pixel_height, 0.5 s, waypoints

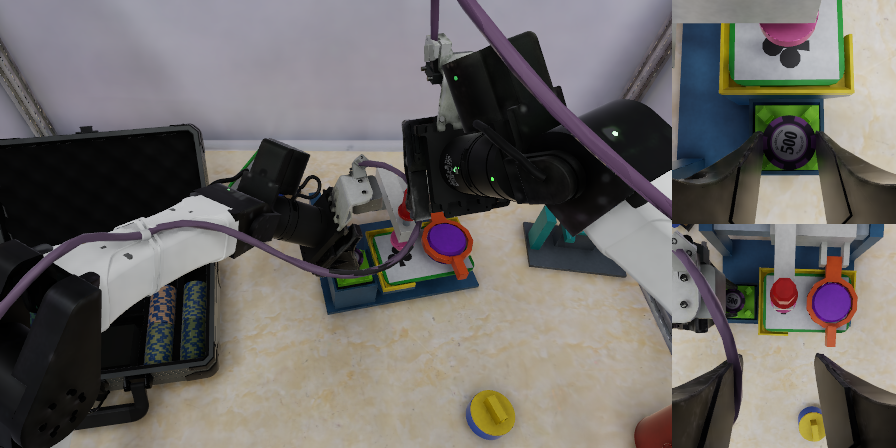R 124 415 362, -17 70 69, 97 1 23, 51. L 34 602 402, 81 57 17, 22 -2 -97, 38. Camera 719, 1 79 61, 100 -2 0

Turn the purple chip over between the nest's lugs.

R435193305501501500499 L353253117503499501462
